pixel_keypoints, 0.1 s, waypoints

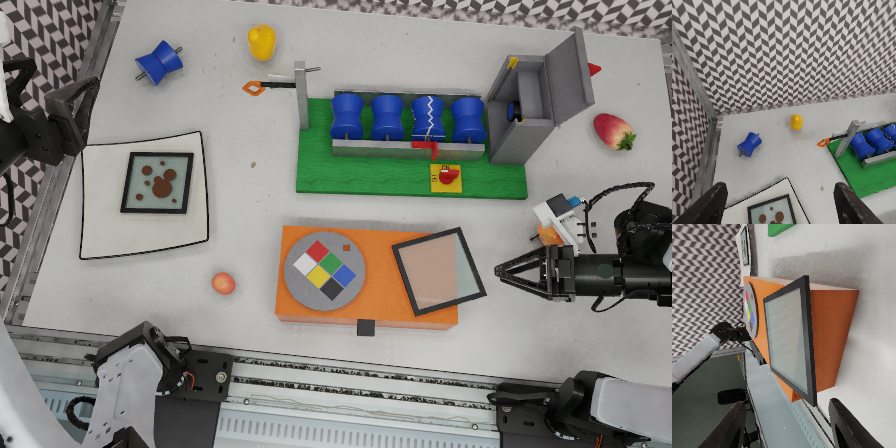R 246 73 701, -90 4 43, 43 25 87, 57. L -294 -155 513, 28 -74 60, 95 29 -9, 70. Camera 799, 1 -33 -94

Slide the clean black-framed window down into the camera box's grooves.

R755578534665551527665573520 L144391497261298499189265498
